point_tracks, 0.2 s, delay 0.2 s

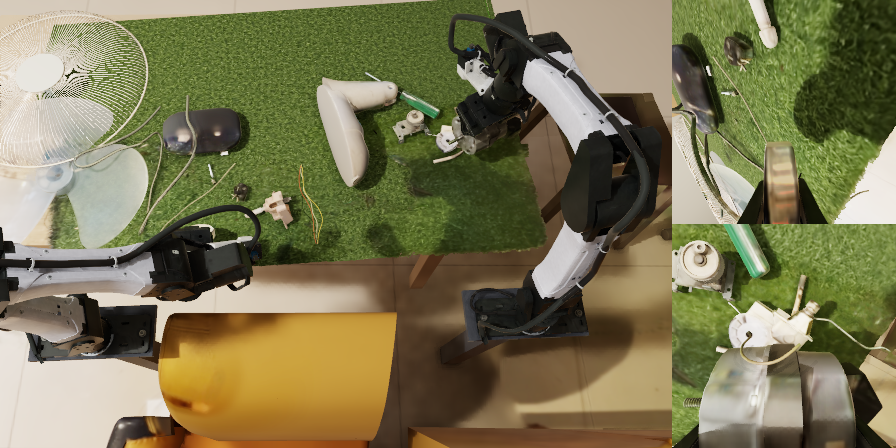R 280 -196 1051, -5 21 98, 88 -45 15, 75. L -252 26 1018, -11 -34 93, 4 94 35, 19. Camera 1036, 1 -34 -94
0: (505.0, 93.3, 0.934)
1: (461.7, 131.7, 1.044)
2: (503.5, 110.5, 1.058)
10: (190.7, 265.1, 0.906)
11: (200.6, 247.9, 1.024)
12: (198.0, 228.5, 1.011)

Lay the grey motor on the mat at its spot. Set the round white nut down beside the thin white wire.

0: (516.2, 131.8, 0.937)
1: (476.3, 159.6, 1.049)
2: (496.5, 144.4, 1.060)
10: (172.8, 284.0, 0.935)
11: (181.2, 249.6, 1.042)
12: (178.6, 240.9, 1.031)
